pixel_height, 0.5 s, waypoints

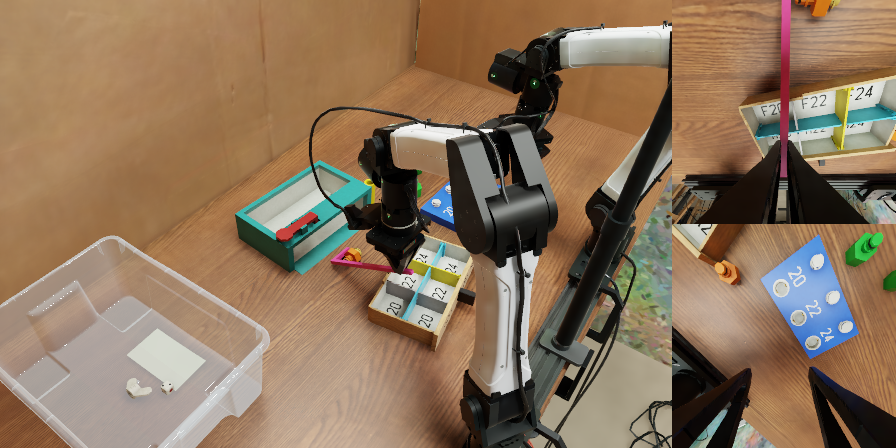R 363 642 915, -8 100 -3, -33 1 94, 59. L 110 678 657, 7 99 -7, 65 0 76, 7. Camera 779, 0 66 75, 100 0 0

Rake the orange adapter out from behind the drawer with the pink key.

R512164137500500500501 L400267104508496511493
